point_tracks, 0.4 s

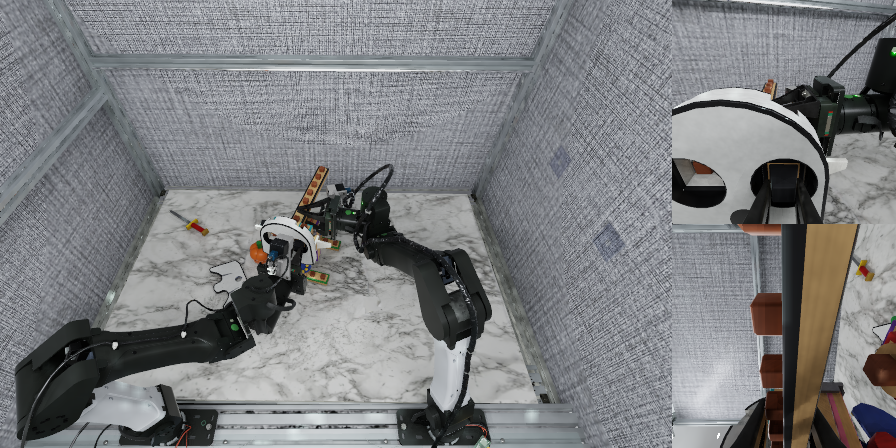R -81 -26 828, -98 -15 11, -1 65 76, 27. L -90 58 753, 30 -71 64, 95 23 -18, 17. Camera 869, 1 -64 -77
0: (351.1, 220.6, 0.814)
1: (302.8, 207.1, 0.810)
2: (304.0, 219.6, 0.846)
10: (274.3, 294.5, 0.676)
11: (304.1, 251.8, 0.749)
12: (288.7, 247.7, 0.756)

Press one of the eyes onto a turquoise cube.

0: (346.8, 224.6, 0.804)
1: (297.2, 218.5, 0.802)
2: (297.9, 223.8, 0.817)
10: (273.8, 292.7, 0.684)
11: (298.6, 248.5, 0.757)
12: (290.3, 246.5, 0.760)
